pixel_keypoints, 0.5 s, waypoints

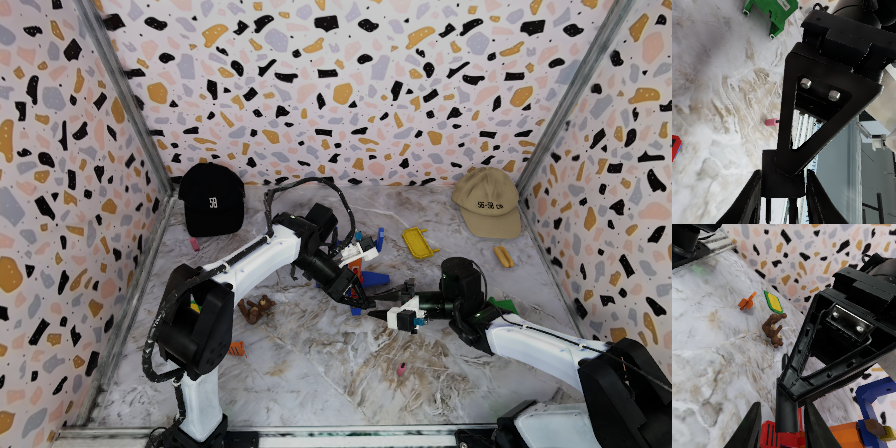R 80 172 777, -97 6 24, -8 -100 -6, 29. L 53 162 777, 73 64 22, 26 4 -97, 31. Camera 867, 3 -65 -76

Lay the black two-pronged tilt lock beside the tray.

R594618503536636506535598505 L483562499528618509522611493
